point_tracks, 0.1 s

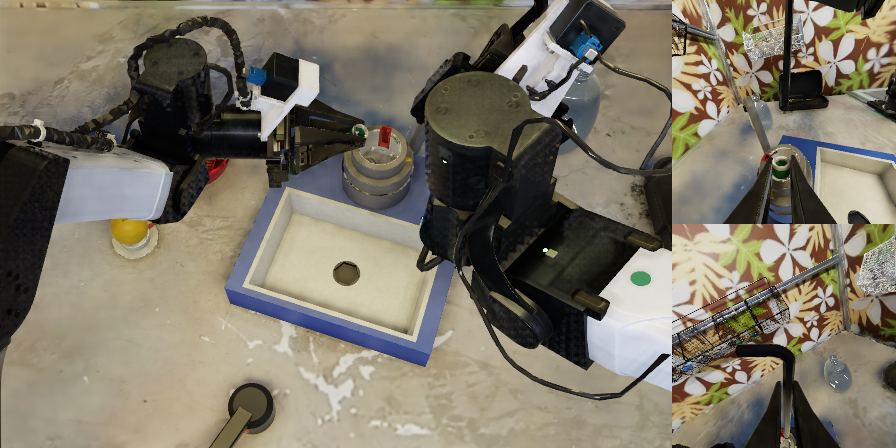R 137 -143 521, 29 -80 53, 87 45 21, 11. L 18 -95 682, 100 0 6, 2 93 -37, 17. Camera 696, 0 -48 -88
0: (480.5, 156.7, 0.458)
1: (490.8, 35.0, 0.518)
2: (522.5, 54.9, 0.524)
10: (237.7, 131.8, 0.675)
11: (353.7, 148.8, 0.675)
12: (352.6, 117.4, 0.689)

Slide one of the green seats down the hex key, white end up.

0: (477.7, 155.7, 0.456)
1: (494.2, 36.9, 0.517)
2: (514.5, 49.8, 0.521)
10: (242.0, 129.8, 0.672)
11: (358.2, 147.8, 0.670)
12: (357.9, 117.1, 0.683)
